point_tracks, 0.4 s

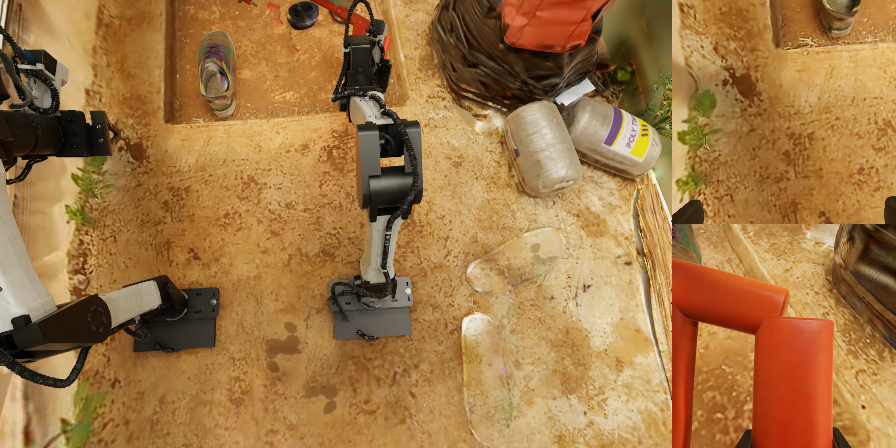R 104 -405 863, 34 -64 69, 93 31 -18, 36. L -425 -152 584, -5 -24 97, 100 -3 4, 94. Camera 853, 3 -25 -97
0: (363.3, 80.1, 0.781)
1: (366.6, 60.9, 0.868)
2: (387.8, 65.8, 0.858)
10: (28.2, 133.8, 0.467)
11: (120.6, 134.1, 0.586)
12: (51.7, 135.1, 0.581)

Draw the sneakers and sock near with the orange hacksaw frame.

0: (378.4, 57.7, 0.796)
1: (388.8, 44.4, 0.881)
2: (396.0, 46.8, 0.878)
10: (28.1, 133.8, 0.467)
11: (120.5, 134.1, 0.586)
12: (51.6, 135.1, 0.581)
